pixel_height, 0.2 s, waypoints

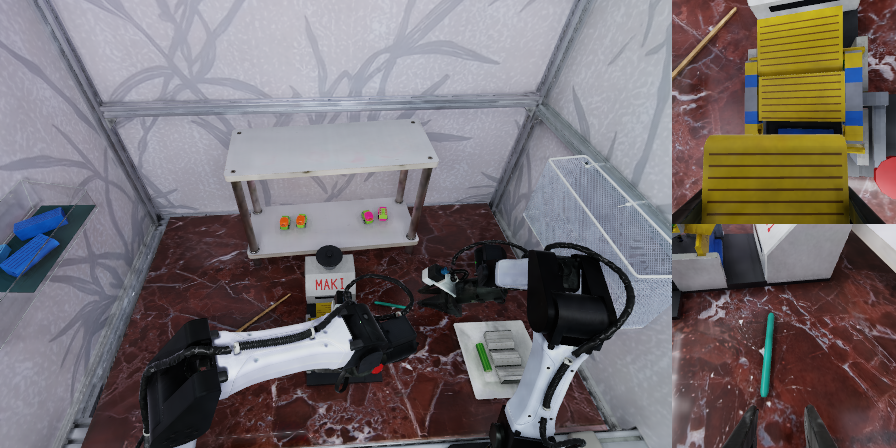R 226 782 493, -81 55 20, 19 -9 98, 28. L -10 701 312, -24 87 44, 97 23 7, 76. Camera 828, 0 72 70, 100 0 0

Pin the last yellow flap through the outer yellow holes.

R423303036490501503499 L331352124499500502490
